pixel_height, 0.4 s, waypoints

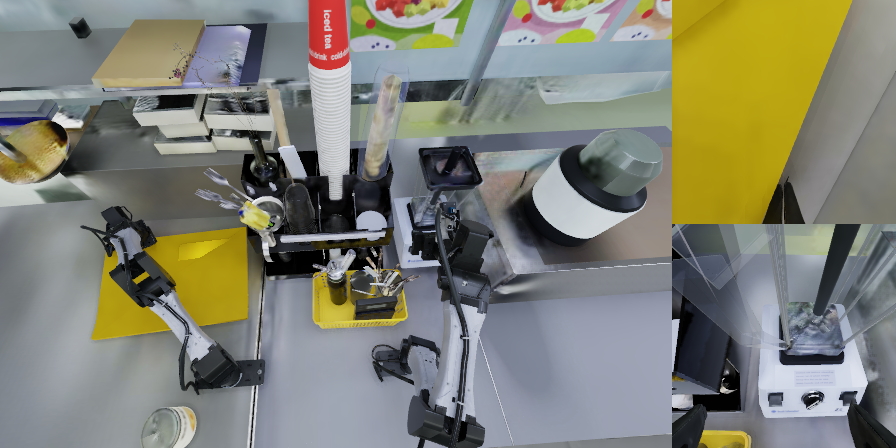R 251 656 379, -3 56 83, 100 -1 4, 92. L -744 961 548, -29 84 46, -44 -55 71, 0. Camera 974, -1 85 53, 100 1 0

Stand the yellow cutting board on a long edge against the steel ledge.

R432233318500500500500 L151237006498501499500
